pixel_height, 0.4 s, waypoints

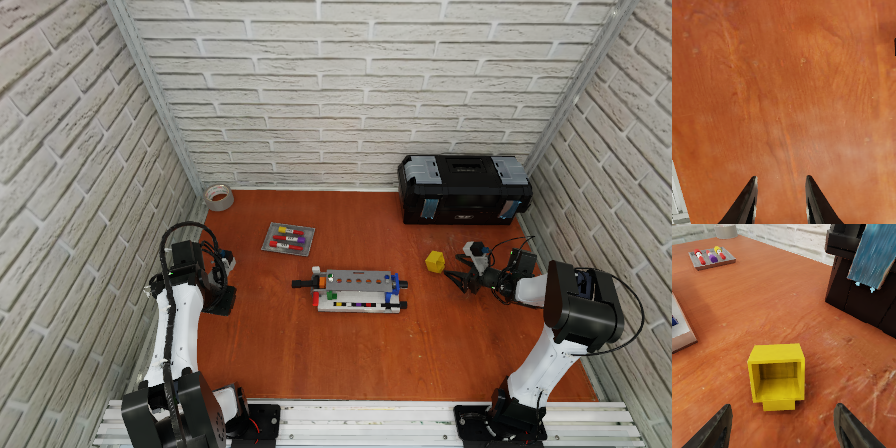R 358 842 517, -71 37 60, 65 1 76, 69. L -274 767 361, 6 95 31, 98 -1 -18, 33. Camera 895, 1 78 62, 100 -1 0

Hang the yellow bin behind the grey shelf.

R453265061502496503501 L224298135506501501501
